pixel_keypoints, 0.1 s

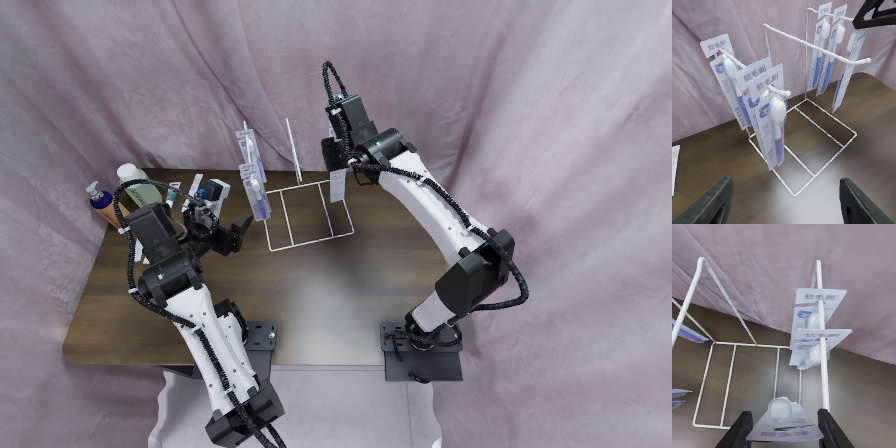R 6 -172 793, -23 -25 94, 95 -28 16, 41. L -216 -25 727, 40 -51 76, 89 42 -18, 72. Camera 907, 1 -50 -87

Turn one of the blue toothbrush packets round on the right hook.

R512398481486397484508387482 L373545531429510522397482521
